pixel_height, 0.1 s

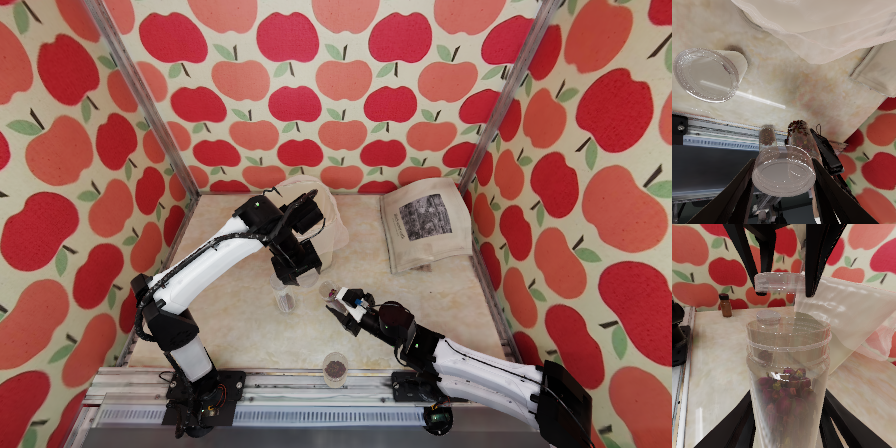R 7 700 318, -80 19 57, 54 -18 82, 52. L -67 621 347, 28 96 -1, 87 -25 42, 55. Camera 877, 1 77 64, 100 -1 0

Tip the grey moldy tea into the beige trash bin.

R330291202487508509487 L278267257504482505488
